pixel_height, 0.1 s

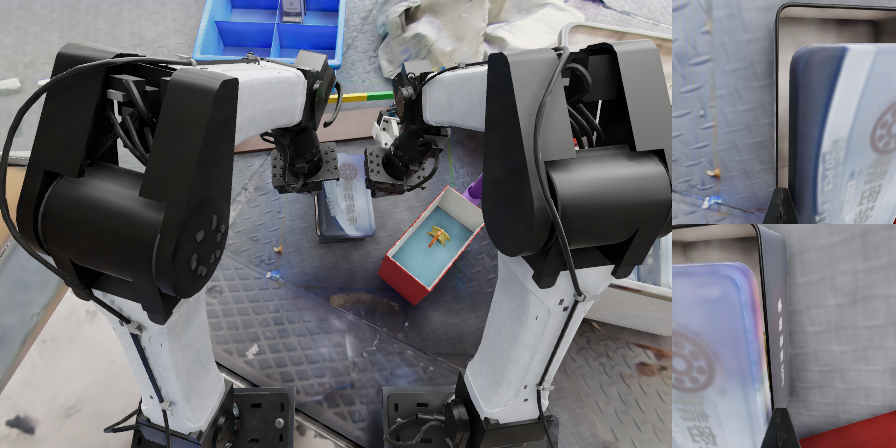R 72 579 309, -31 95 -2, 95 31 4, 0. L -41 557 301, 9 100 1, 99 -9 9, 0. Camera 659, 0 92 39, 100 0 0

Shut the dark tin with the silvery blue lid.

R367186094505496512500 L324185106504500495500
